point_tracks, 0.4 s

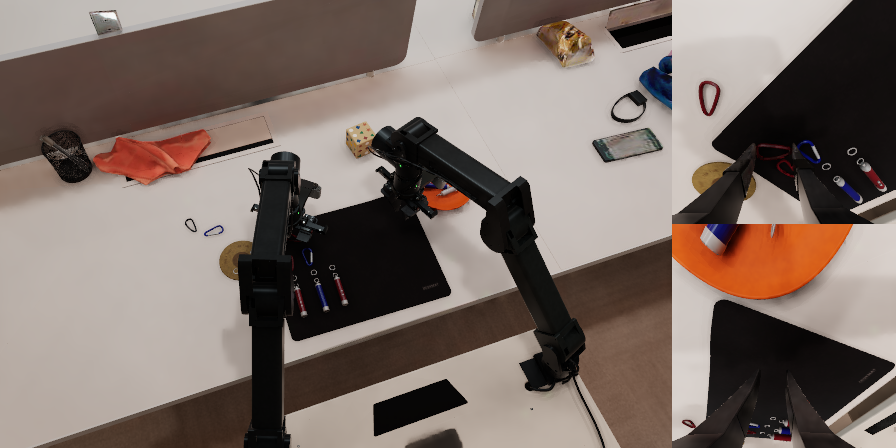R 150 -26 1414, -1 58 82, 64 63 -44, 24. L -97 25 1400, 5 46 89, 93 31 -22, 40. Camera 1246, 0 -52 -86
0: (407.3, 178.9, 1.316)
1: (395.3, 206.4, 1.424)
2: (408.6, 218.6, 1.405)
10: (286.2, 209.6, 1.293)
11: (305.0, 239.2, 1.393)
12: (280.7, 230.7, 1.406)

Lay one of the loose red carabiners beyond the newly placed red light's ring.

0: (439.9, 148.8, 1.357)
1: (431.2, 173.2, 1.471)
2: (433.4, 188.9, 1.447)
10: (310.5, 218.2, 1.276)
11: (327.7, 252.6, 1.367)
12: (320.1, 234.5, 1.392)
